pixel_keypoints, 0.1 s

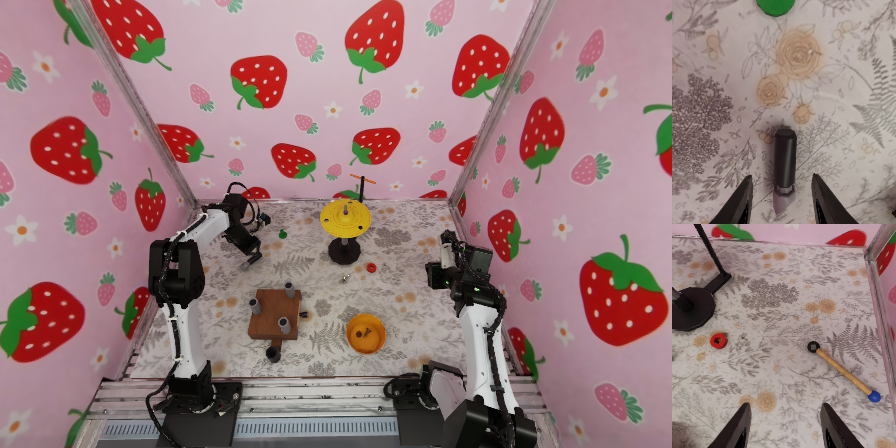R 293 124 805, -6 -13 99, 100 -7 5, 52. L -305 90 1010, 12 50 86, 75 51 -41, 43. Camera 898, -1 -64 -77

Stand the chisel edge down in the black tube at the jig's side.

R621582491587563491614559492 L404515504423548499410532504
